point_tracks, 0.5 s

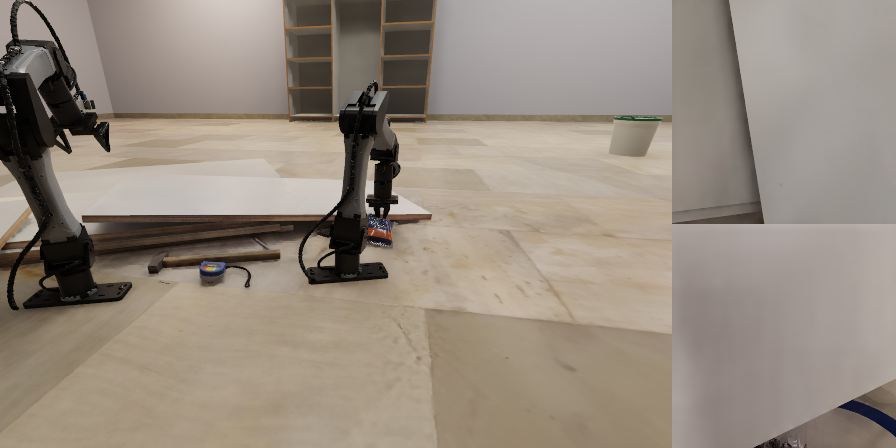R 149 -4 1107, 0 95 32, 99 5 -16, 9. L -671 -204 908, -6 67 74, 99 -8 14, 93. Camera 430, -1 -93 -36
0: (382.9, 187.2, 1.069)
1: (376.9, 222.7, 1.110)
2: (385.8, 223.1, 1.105)
10: (63.7, 107.2, 0.820)
11: (110.5, 147.6, 0.916)
12: (64.7, 149.4, 0.900)

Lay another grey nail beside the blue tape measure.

0: (383.4, 191.8, 1.076)
1: (377.1, 227.4, 1.110)
2: (385.1, 228.0, 1.106)
10: (63.6, 107.2, 0.819)
11: (110.5, 147.5, 0.916)
12: (64.7, 149.3, 0.900)
